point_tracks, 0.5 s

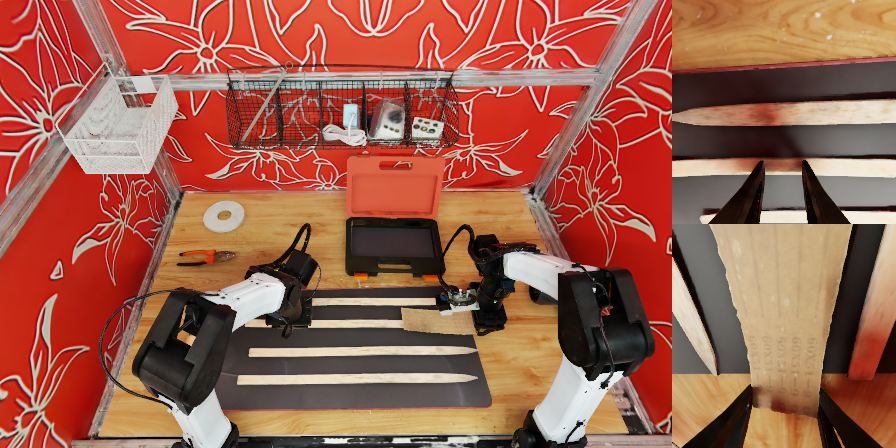R 347 236 921, 2 70 71, 7 -71 70, 57. L -105 236 923, 0 48 88, 100 1 -1, 37. Camera 875, -1 -65 -76
0: (491.9, 292.8, 0.835)
1: (481.8, 335.5, 0.894)
2: (475.5, 307.1, 0.947)
10: (287.4, 306.3, 0.818)
11: (304.8, 320.8, 0.923)
12: (281.5, 320.5, 0.923)

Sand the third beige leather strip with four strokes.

0: (503.7, 294.3, 0.827)
1: (493.2, 333.8, 0.893)
2: (487.1, 310.8, 0.935)
10: (287.1, 310.2, 0.823)
11: (304.1, 324.9, 0.928)
12: (280.9, 324.5, 0.928)
